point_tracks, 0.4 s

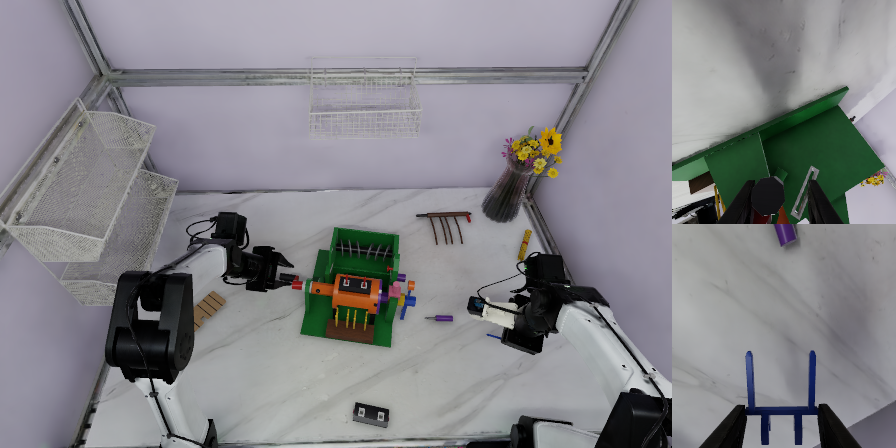R 379 231 842, 2 44 90, 37 -84 40, 48. L -118 122 938, 66 26 70, 14 -96 22, 38. Camera 878, 0 -64 -77
0: (535.6, 318.7, 0.734)
1: (508.1, 345.8, 0.828)
2: (513.9, 316.0, 0.855)
10: (246.0, 265.6, 0.854)
11: (289.0, 262.9, 0.945)
12: (285.0, 286.6, 0.932)

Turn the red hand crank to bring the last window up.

0: (513.0, 310.2, 0.719)
1: (490.3, 318.5, 0.832)
2: (493.0, 307.0, 0.838)
10: (246.8, 268.8, 0.857)
11: (287.9, 273.4, 0.944)
12: (286.6, 281.6, 0.940)
